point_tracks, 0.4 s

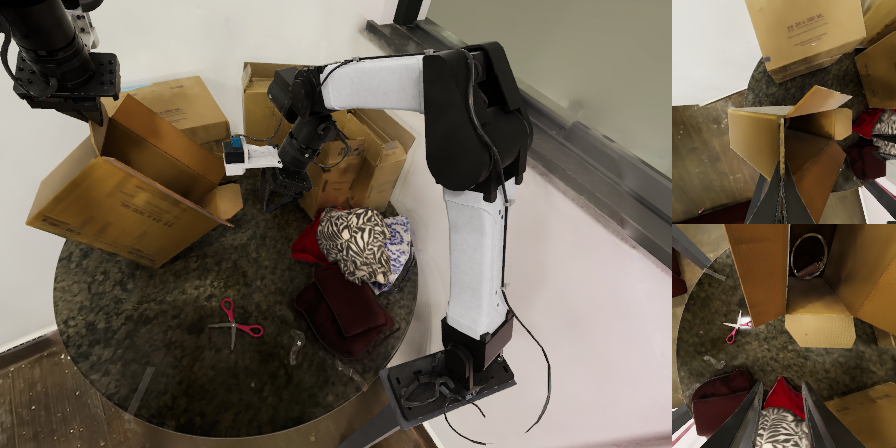R -128 -45 643, -55 66 51, -32 -73 61, 43. L -342 -151 492, -25 36 90, 95 -9 29, 2. Camera 673, 16 -63 -76
0: (299.1, 149.6, 0.582)
1: (270.7, 211.4, 0.624)
2: (264.1, 188.4, 0.662)
10: (55.3, 49.8, 0.384)
11: (105.0, 118.3, 0.496)
12: (87.3, 118.3, 0.489)

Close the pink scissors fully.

0: (286.3, 170.4, 0.567)
1: (265.2, 234.8, 0.614)
2: (252.3, 205.5, 0.651)
10: (18.8, 45.8, 0.380)
11: (77.9, 115.7, 0.492)
12: (61.4, 115.5, 0.486)
